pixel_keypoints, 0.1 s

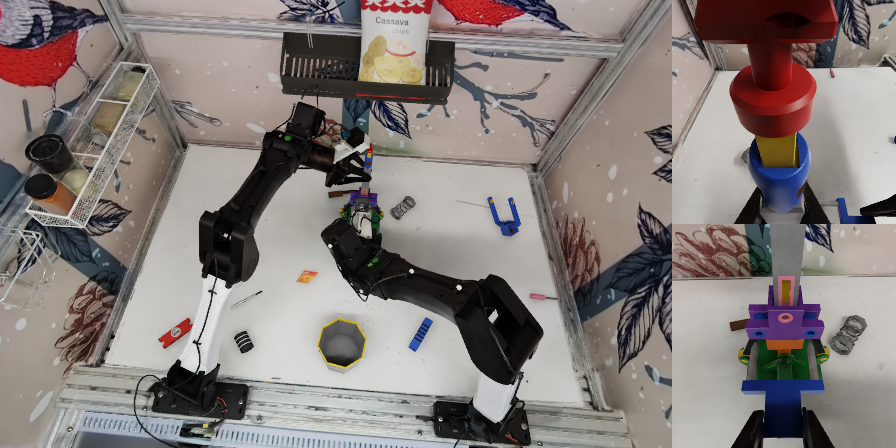R 59 10 932, 10 -46 88, 99 10 -5, 23. L 72 -118 903, 91 28 30, -9 85 -52, 18. Camera 935, 1 -53 -85

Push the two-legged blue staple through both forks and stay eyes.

R523544502520506501529507502 L484402500530433505531421497
